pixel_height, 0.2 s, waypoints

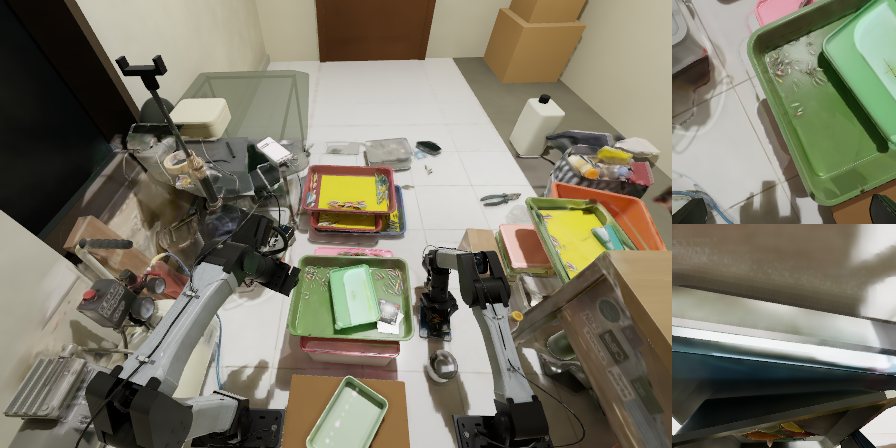R 330 1005 412, 5 88 -47, 100 -1 8, 68. L -163 637 379, 19 90 38, 89 0 -45, 91. Camera 1041, -2 76 65, 100 3 0

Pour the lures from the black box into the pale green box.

R441308106506500501495 L280275404500500500501
